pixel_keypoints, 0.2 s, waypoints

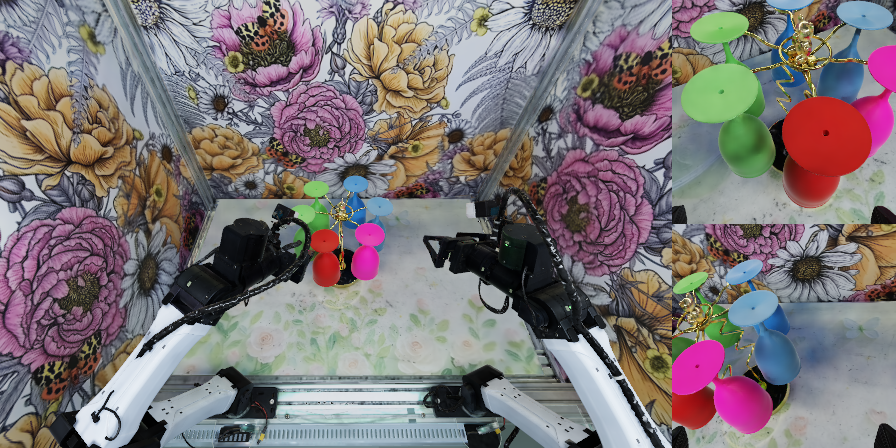R 243 33 636, -40 -38 84, 91 -4 41, 93. L -99 50 651, 40 -23 89, 87 40 -29, 93. Camera 878, 0 -65 -76

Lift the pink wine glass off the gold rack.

R657561473589523469627517477 L428554479482542482440511483
